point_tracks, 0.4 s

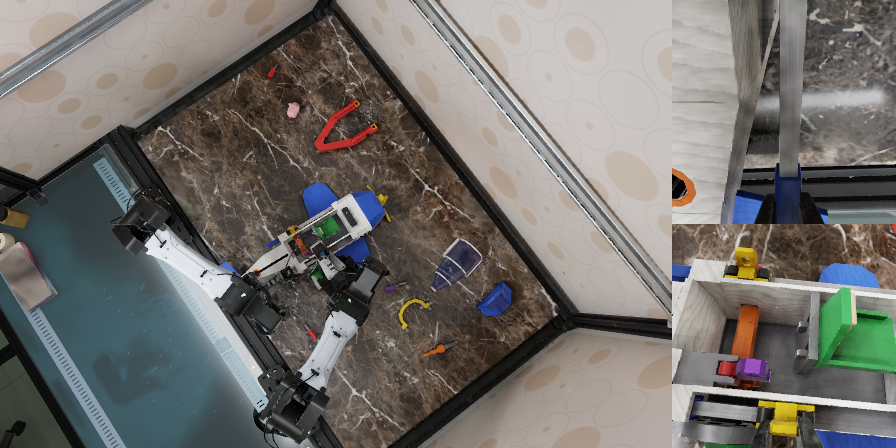R -24 90 1239, -42 -47 78, 80 -60 6, 15. L -206 184 1240, -3 14 99, 51 85 -10, 12. Camera 1346, 0 -15 -99
0: (346.7, 285.4, 1.146)
1: (321.2, 262.8, 1.238)
2: (331.9, 254.8, 1.240)
10: (249.6, 295.5, 1.121)
11: (259.5, 300.3, 1.238)
12: (253.4, 289.7, 1.242)

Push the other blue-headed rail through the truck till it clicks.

0: (340.1, 289.6, 1.149)
1: (314.2, 267.5, 1.239)
2: (320.3, 262.8, 1.242)
10: (252.6, 294.1, 1.120)
11: (262.5, 297.0, 1.237)
12: (258.5, 290.4, 1.240)
